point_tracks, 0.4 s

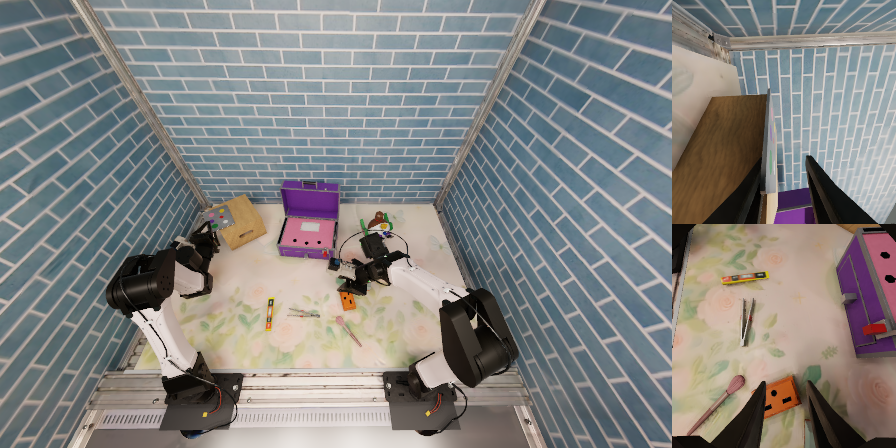R 17 199 752, -66 42 62, 12 -76 64, 42. L -484 13 863, -13 -79 59, 2 -60 -80, 40. Camera 801, 1 -64 -77
0: (368.0, 273.2, 0.678)
1: (340.1, 292.3, 0.732)
2: (342.0, 274.9, 0.772)
10: (202.8, 254.8, 0.791)
11: (206.3, 222.6, 0.839)
12: (213.1, 231.9, 0.887)

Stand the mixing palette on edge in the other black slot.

0: (352.6, 282.7, 0.670)
1: (325.3, 299.9, 0.727)
2: (328.5, 282.1, 0.766)
10: (204.6, 256.0, 0.801)
11: (208.3, 224.7, 0.852)
12: (214.9, 234.5, 0.900)
